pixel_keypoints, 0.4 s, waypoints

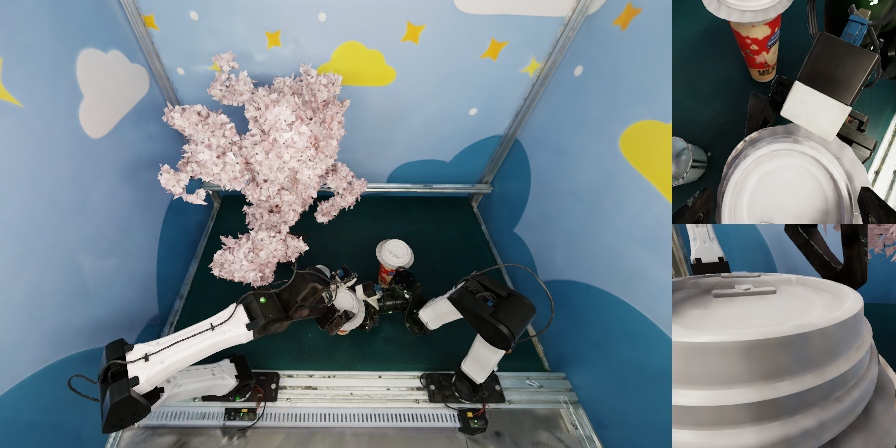R 24 243 784, -99 15 2, -10 -75 65, 80. L 10 203 718, 61 15 78, 56 62 -55, 90. Camera 888, 1 -64 -77

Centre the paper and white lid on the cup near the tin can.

R550617500511650504506604497 L473621503515638506494594499
